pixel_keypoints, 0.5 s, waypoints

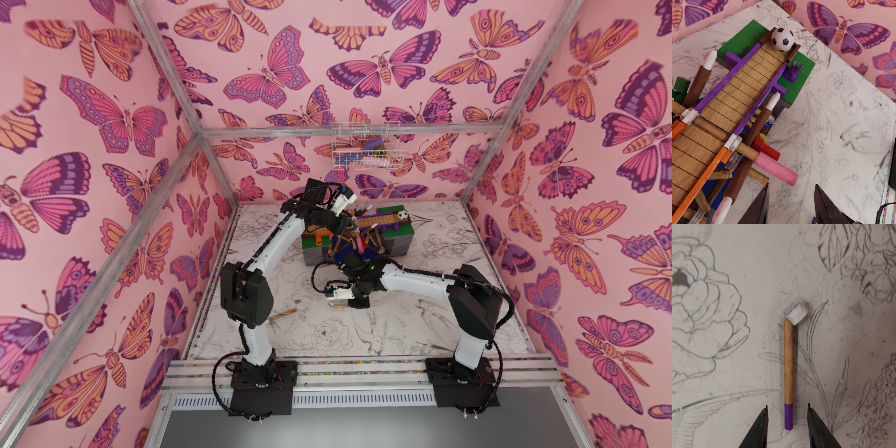R 51 273 852, -28 60 75, -5 -79 61, 26. L 53 6 810, 77 21 60, 50 38 -78, 29. Camera 886, -1 -64 -77

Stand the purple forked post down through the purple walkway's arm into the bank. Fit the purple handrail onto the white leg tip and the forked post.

R526600526514631520513608527 L487491500521508495511497505
